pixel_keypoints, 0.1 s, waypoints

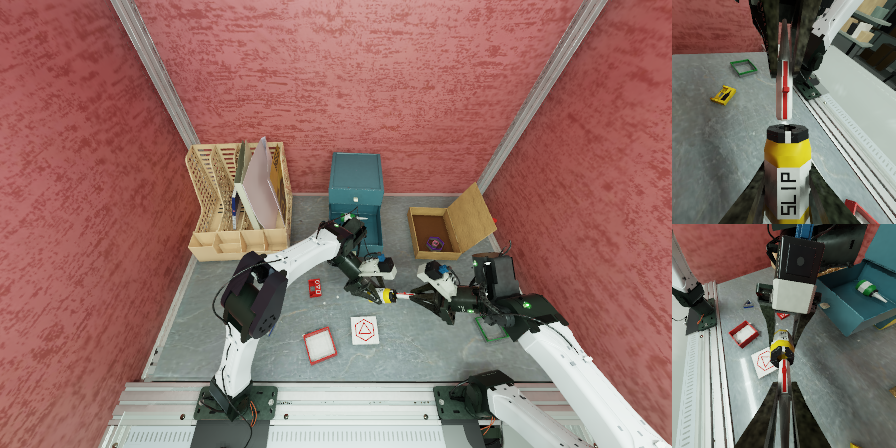R 200 181 631, -78 12 62, 40 -66 64, 13. L 120 196 691, 69 72 9, -47 53 -71, 38. Camera 799, 1 -63 -78

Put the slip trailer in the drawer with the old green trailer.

R631612498578613503579602491 L514560501542610521545602482
